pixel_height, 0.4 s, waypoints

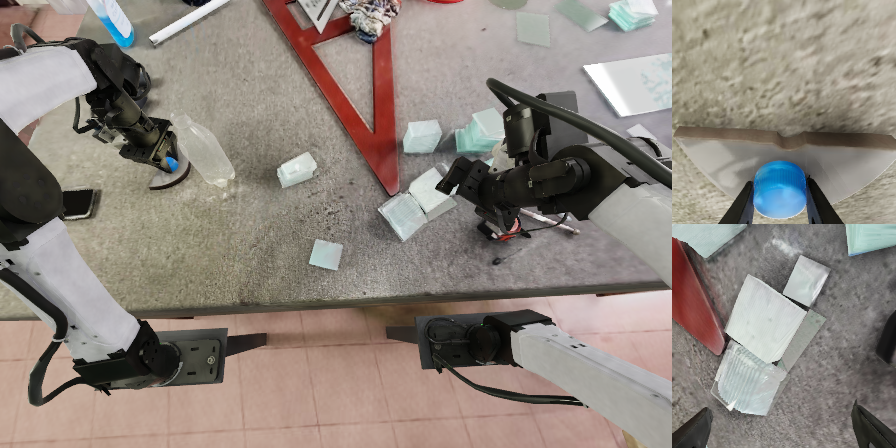R 249 443 227, -8 93 35, 87 23 -44, 91. L -373 527 353, 0 100 -1, 18 1 98, 32. Camera 557, 2 93 36, 100 -2 0

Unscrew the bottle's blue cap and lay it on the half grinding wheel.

R512213078457530498499 L170163030500500500468
